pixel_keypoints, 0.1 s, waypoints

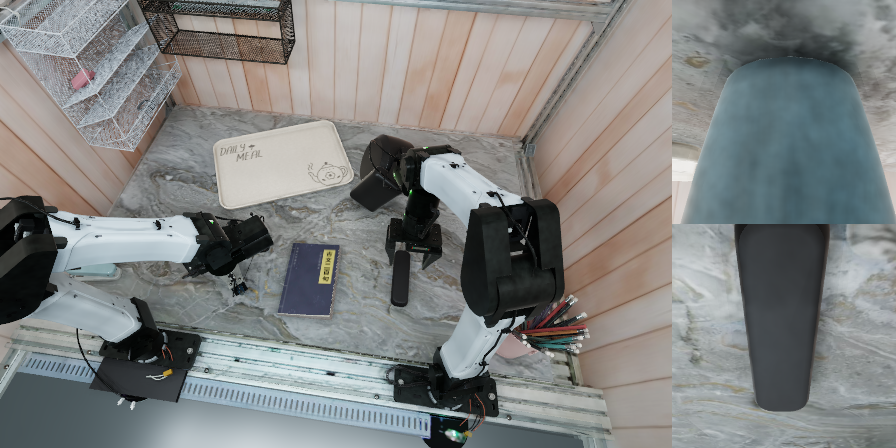R 156 81 737, -4 76 65, 99 14 -9, 65. L -288 44 788, -41 -12 90, -82 49 -31, 95. Camera 760, 0 -53 -85

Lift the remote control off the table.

R582492501554551500590559501 L380544498350549496399508500
